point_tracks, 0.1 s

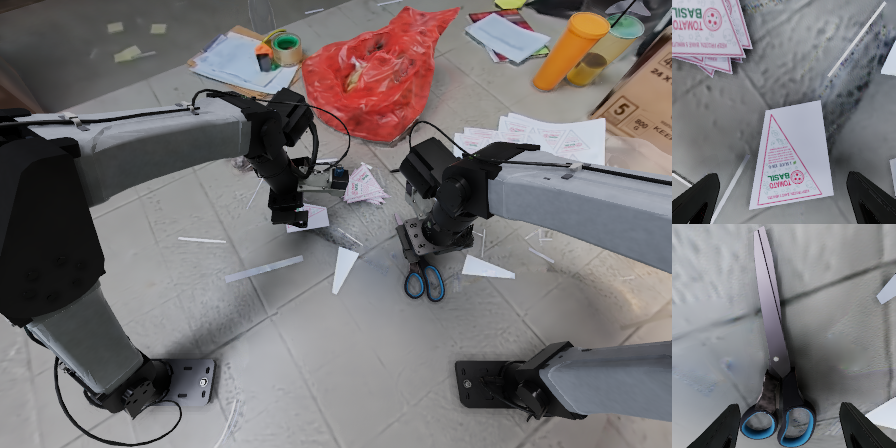R 173 49 537, 1 43 90, 97 -22 9, 70. L -69 -41 580, 25 42 87, -1 90 -43, 92. Camera 552, -1 -42 -91
0: (445.4, 222.1, 0.428)
1: (402.2, 254.4, 0.532)
2: (445.6, 243.7, 0.541)
10: (278.9, 171.6, 0.475)
11: (301.9, 228.9, 0.555)
12: (305.1, 182.7, 0.604)

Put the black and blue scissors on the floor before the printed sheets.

0: (443.1, 222.8, 0.433)
1: (400.9, 254.6, 0.537)
2: (443.6, 244.0, 0.545)
10: (282.2, 173.2, 0.478)
11: (304.6, 229.9, 0.558)
12: (307.6, 183.7, 0.607)
